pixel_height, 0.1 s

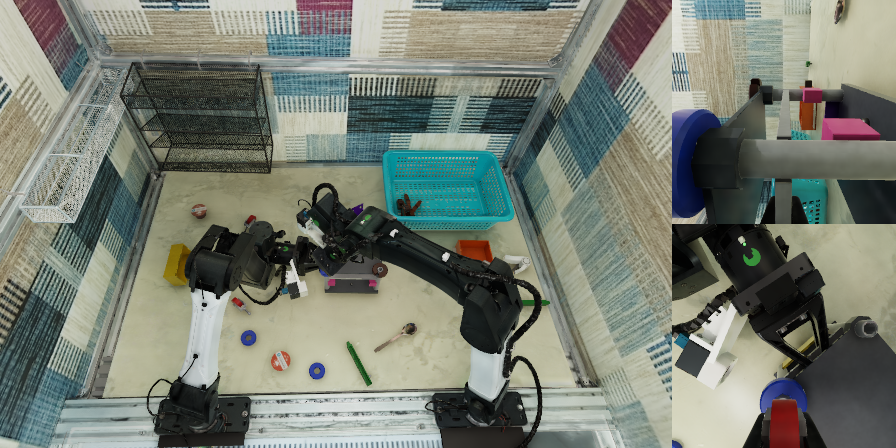R -11 816 471, -30 91 29, 68 -1 73, 20. L -2 901 514, 99 0 -15, 0 100 1, 6. Camera 982, 1 82 57, 100 -1 0

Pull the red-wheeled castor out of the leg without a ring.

R326261155500501499480 L330262074496497501494
